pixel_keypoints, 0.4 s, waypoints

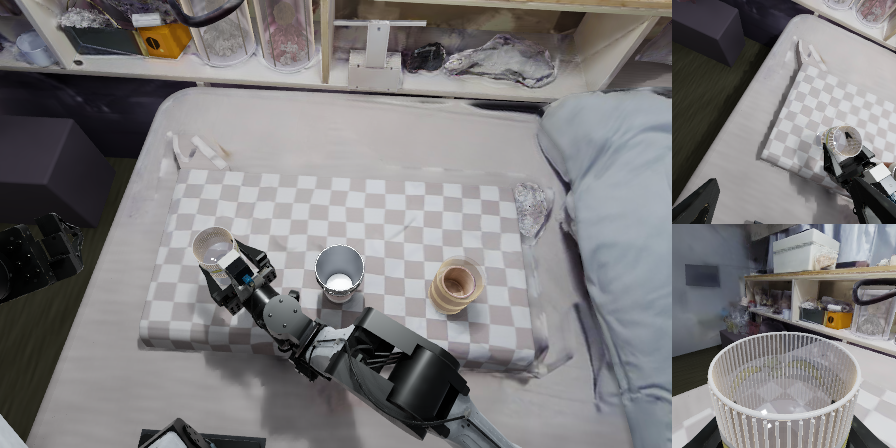R -204 58 758, -70 -67 24, 71 -63 31, 68. L -349 31 497, -12 -20 97, 93 -35 5, 94. Camera 816, 0 -44 -90

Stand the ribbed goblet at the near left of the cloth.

R434632526375579525405542517 L134590500250513501153567500
